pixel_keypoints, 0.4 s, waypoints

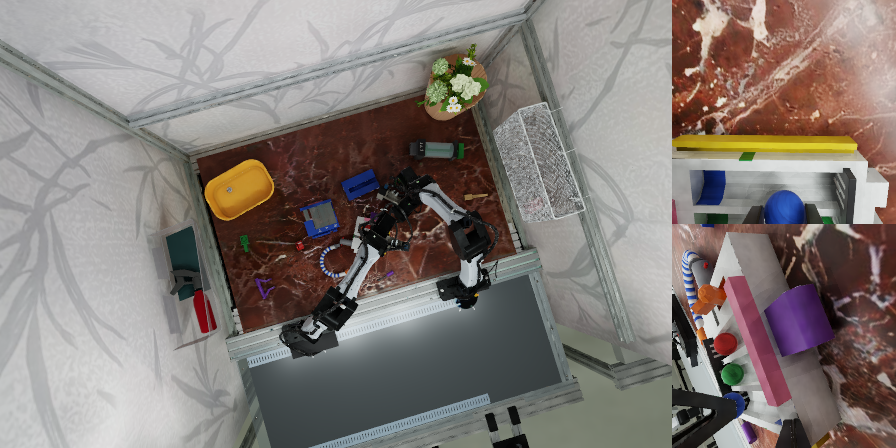R 200 -9 1341, -56 56 61, 46 -40 79, 0. L 167 67 1322, 26 8 96, -19 98 -3, 20. Camera 1378, 0 -5 -100

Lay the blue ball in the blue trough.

R574468501551498502553495501 L539525510543531510544524509
